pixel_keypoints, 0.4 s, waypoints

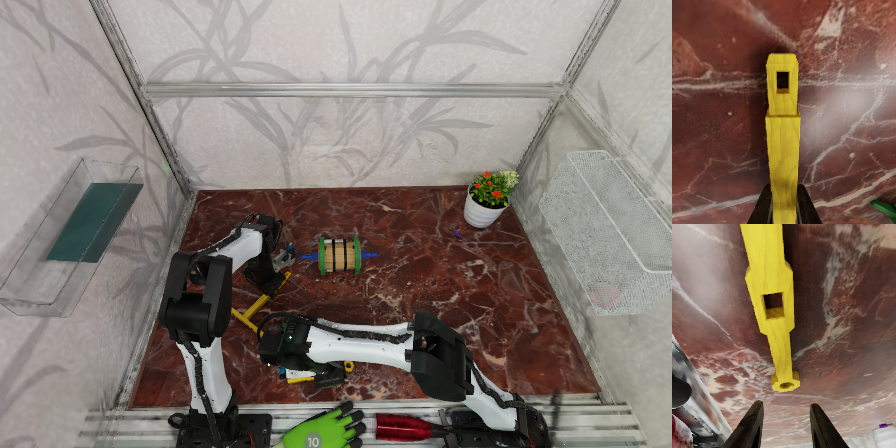R 5 331 811, 32 45 83, -18 -84 52, 32. L -187 187 959, 0 66 75, 80 46 -39, 15. Camera 885, 1 -63 -78

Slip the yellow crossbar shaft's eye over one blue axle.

R497691455505701487507671469 L437551439444585460437581449
